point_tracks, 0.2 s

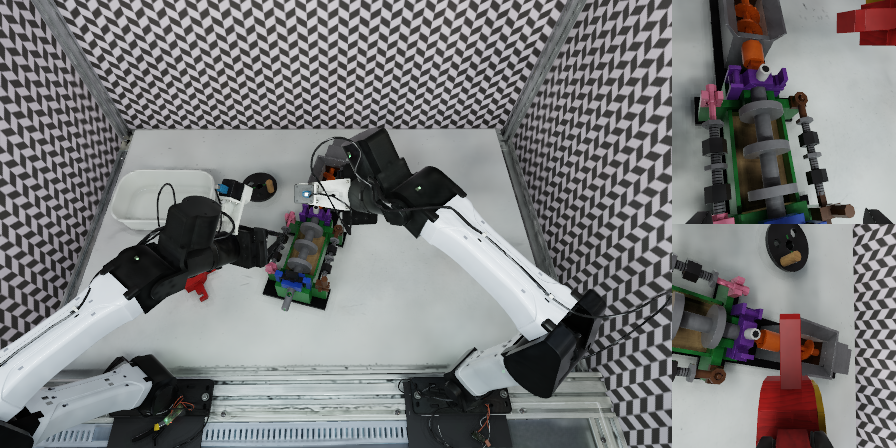R 6 -59 738, -42 -11 90, 1 -99 -11, 14. L -138 22 754, 56 -20 81, 83 13 -54, 68. Camera 880, 1 -52 -85
0: (371.2, 195.4, 0.630)
1: (339.0, 201.9, 0.740)
2: (339.3, 183.8, 0.736)
10: (213.7, 251.1, 0.657)
11: (281.5, 238.8, 0.730)
12: (248.2, 232.0, 0.777)

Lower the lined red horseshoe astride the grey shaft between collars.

0: (365.9, 189.8, 0.650)
1: (334.2, 207.3, 0.755)
2: (335.3, 197.3, 0.759)
10: (213.7, 251.2, 0.657)
11: (281.7, 239.0, 0.729)
12: (248.1, 232.1, 0.777)
